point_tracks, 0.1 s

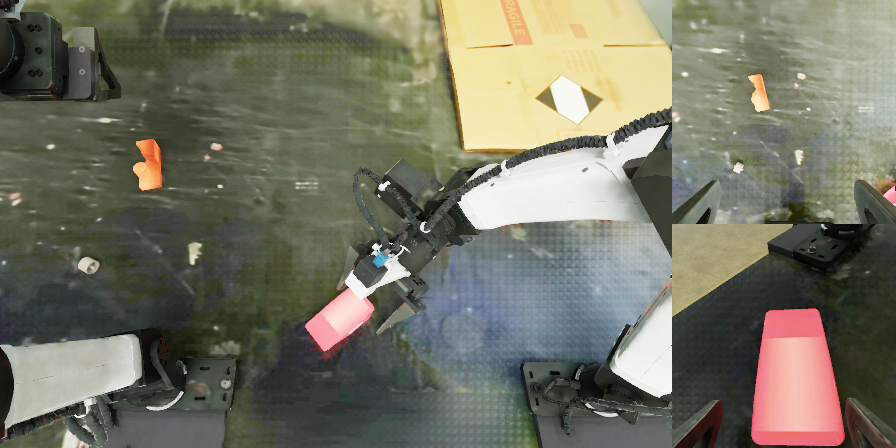R 41 125 562, -62 75 23, -64 -66 40, 87. L -292 -147 398, 0 -1 100, 100 -1 0, 94. Camera 595, 0 -45 -89
0: (415.4, 248.2, 0.534)
1: (387.0, 332.3, 0.541)
2: (340.3, 280.5, 0.583)
10: (-49.0, 31.6, 0.278)
11: (119.6, 87.9, 0.398)
12: (15.0, 89.5, 0.398)

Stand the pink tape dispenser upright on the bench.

0: (407.8, 249.4, 0.539)
1: (377.7, 330.4, 0.553)
2: (333.2, 278.3, 0.590)
